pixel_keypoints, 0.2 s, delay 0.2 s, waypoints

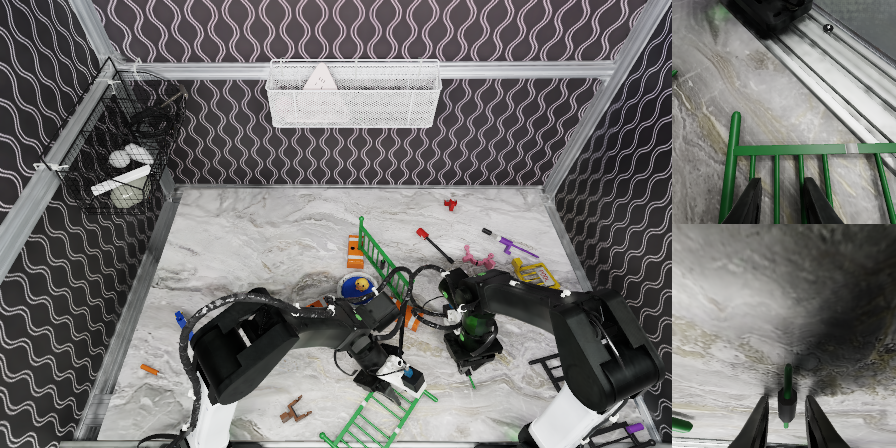R 286 311 874, 6 80 59, 98 -17 13, 27. L 132 349 825, 57 78 25, -63 61 -47, 32. Camera 891, -1 -63 -78

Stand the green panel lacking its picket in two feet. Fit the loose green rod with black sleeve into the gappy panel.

R638660501619717500642709501 L532699507554777507569742512
